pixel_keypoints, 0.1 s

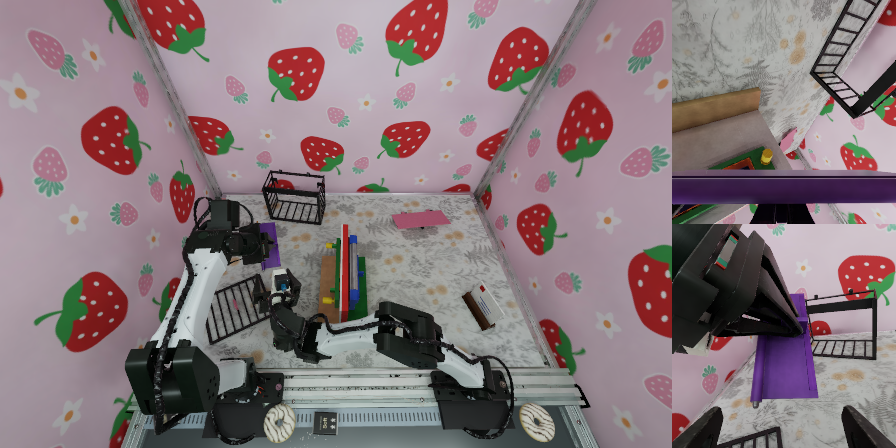R -175 143 755, -32 -76 56, 92 -9 39, 80. L -185 58 779, 39 7 92, -17 -97 15, 6. Camera 878, 0 -62 -78

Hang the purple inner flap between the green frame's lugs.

R448644488420587488459577491 L406530500435525499436535501
